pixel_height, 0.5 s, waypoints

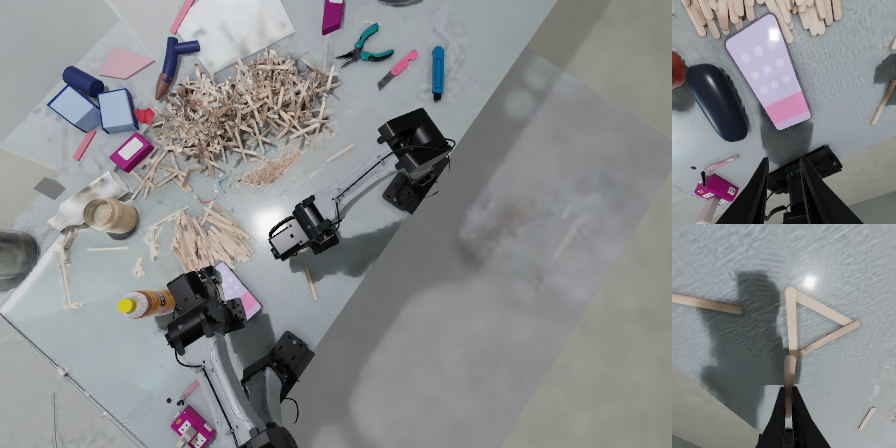R -41 1034 120, 0 100 0, -48 1 88, 8. L -241 983 -77, 1 100 -1, 95 -1 31, 34. Camera 1093, 0 99 14, 100 0 0

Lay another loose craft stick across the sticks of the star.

R293228051500492500495 L231316110500501500499
